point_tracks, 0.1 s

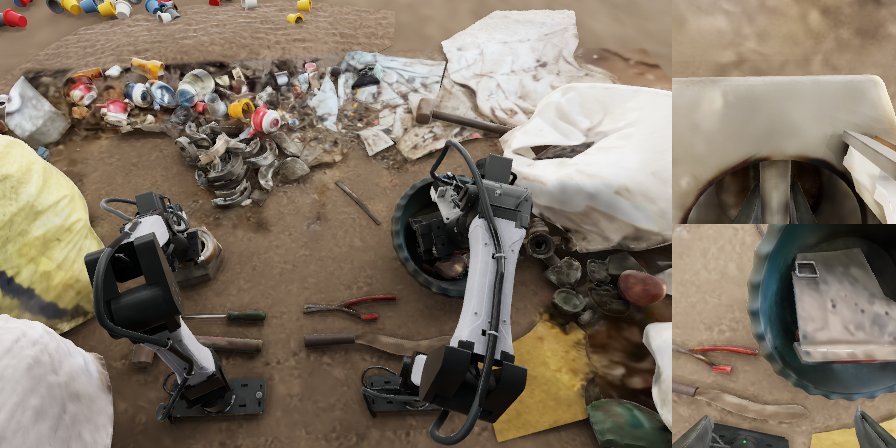R 214 38 766, -11 25 96, 97 -19 16, 91. L -374 83 975, 1 29 96, 97 -23 6, 18. Camera 901, 2 -55 -83
0: (468.3, 228.5, 0.651)
1: (416.2, 248.2, 0.758)
2: (467.3, 237.4, 0.775)
10: (170.7, 245.3, 0.860)
11: (197.8, 254.7, 0.976)
12: (183.2, 258.1, 0.974)

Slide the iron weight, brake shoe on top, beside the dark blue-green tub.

0: (468.3, 228.5, 0.651)
1: (416.1, 248.2, 0.758)
2: (467.4, 237.3, 0.775)
10: (178.8, 238.6, 0.847)
11: (204.6, 247.8, 0.963)
12: (196.9, 249.4, 0.963)
